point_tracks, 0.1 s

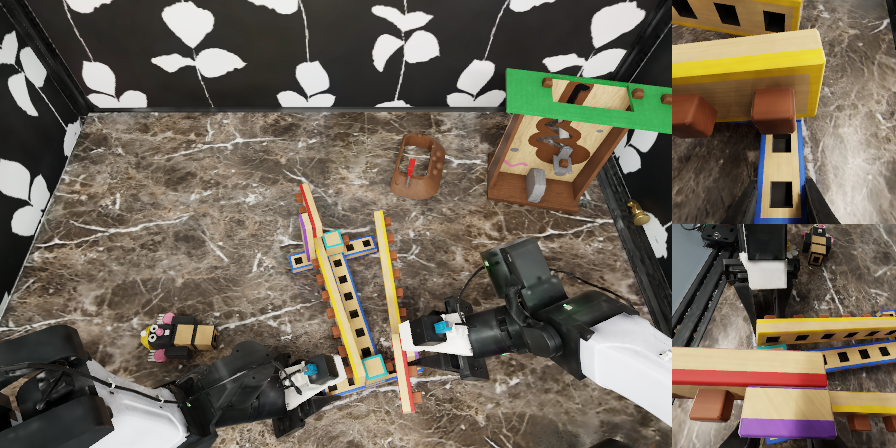R 106 177 609, -79 35 51, -9 -88 47, 31. L -11 251 668, 80 10 59, 27 82 -51, 31. Camera 712, -1 -53 -85
0: (495.6, 331.5, 0.548)
1: (415.1, 369.8, 0.597)
2: (408.9, 332.7, 0.621)
10: (258.0, 398.3, 0.597)
11: (333.4, 405.1, 0.655)
12: (324.7, 371.3, 0.681)

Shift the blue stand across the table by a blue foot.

0: (499.8, 336.6, 0.548)
1: (419.0, 364.2, 0.607)
2: (416.7, 349.8, 0.617)
10: (257.1, 398.9, 0.595)
11: (330.5, 395.5, 0.660)
12: (327.2, 382.2, 0.670)
